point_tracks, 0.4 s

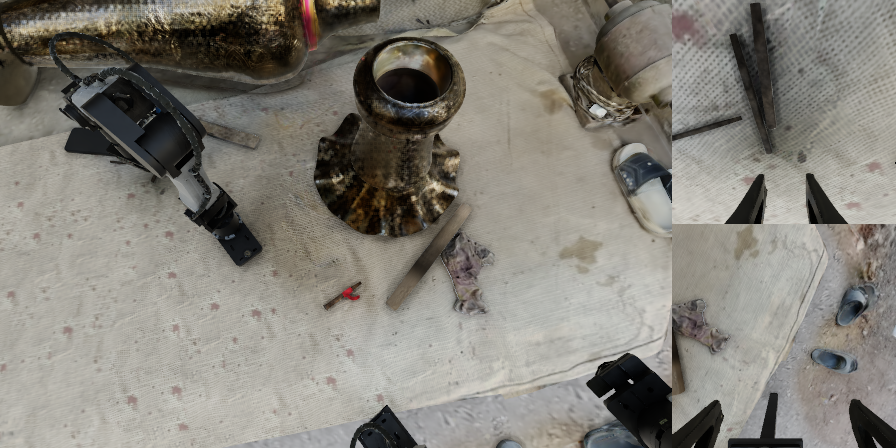R 386 225 486, 35 7 94, 63 72 -29, 92. L -432 -133 888, -3 36 93, 92 38 -11, 30. Camera 841, 0 -36 -93
0: (684.6, 443.0, 0.374)
1: (600.1, 363.4, 0.503)
2: (675.4, 437.8, 0.470)
10: (126.8, 138.5, 0.776)
11: (161.0, 171.4, 0.885)
12: (142.5, 163.7, 0.891)

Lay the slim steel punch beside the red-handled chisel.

0: (684.5, 443.1, 0.374)
1: (599.7, 363.0, 0.503)
2: (675.5, 438.2, 0.470)
10: (115.2, 140.9, 0.778)
11: (152.9, 172.3, 0.887)
12: (132.7, 167.9, 0.891)
